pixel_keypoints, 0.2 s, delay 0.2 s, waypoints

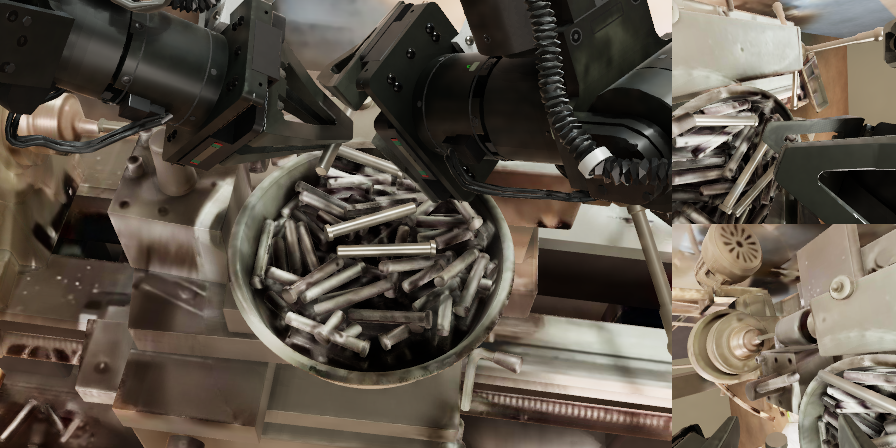R 17 -78 531, -55 -12 83, 61 62 50, 56. L -4 -60 509, 82 24 53, 58 -28 -77, 7. Camera 683, -2 -56 -83

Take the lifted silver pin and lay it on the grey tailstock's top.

R659326488489256484561384491 L318260498505349505486367495
